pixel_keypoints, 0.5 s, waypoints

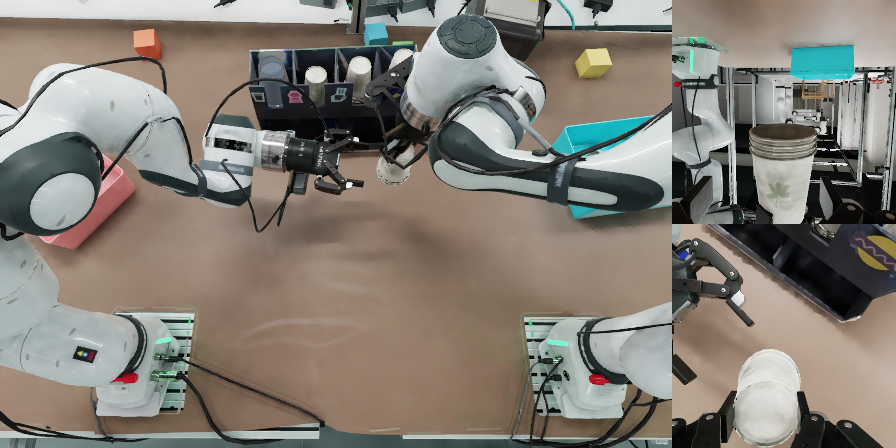R 134 -151 829, -7 23 97, 79 -58 19, 51. L 67 -129 883, 99 15 -4, 15 -94 31, 88. Camera 1033, 2 -32 -95

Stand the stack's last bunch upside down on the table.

R589380679570416661582410649 L456388459514368460507434458
